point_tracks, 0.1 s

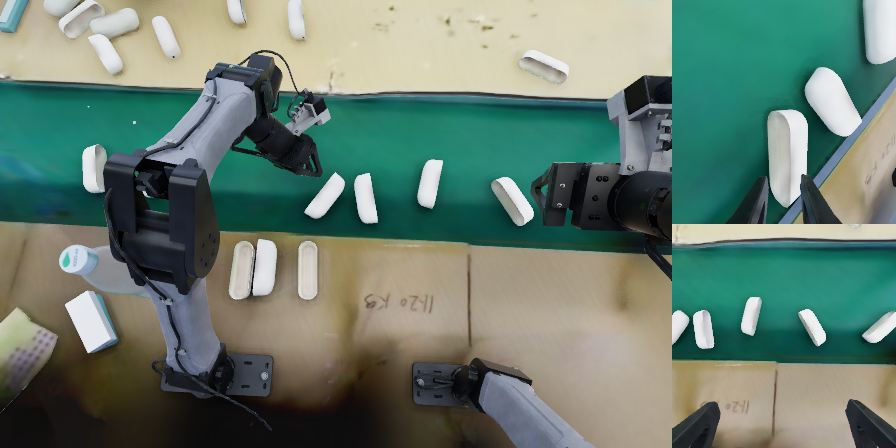R 295 -43 426, 1 -23 97, 100 3 -1, 92. L -47 -109 701, 55 38 75, 68 33 -66, 25. Camera 702, 0 -27 -96
0: (667.6, 205.6, 0.309)
1: (531.9, 186.9, 0.426)
2: (624.0, 189.9, 0.425)
10: (271.7, 136.0, 0.612)
11: (319.7, 172.4, 0.686)
12: (305.5, 167.3, 0.716)

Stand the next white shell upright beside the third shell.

0: (667.7, 205.6, 0.309)
1: (531.9, 186.9, 0.426)
2: (624.0, 189.9, 0.425)
10: (273.1, 139.3, 0.619)
11: (320.4, 177.9, 0.689)
12: (306.4, 173.6, 0.720)
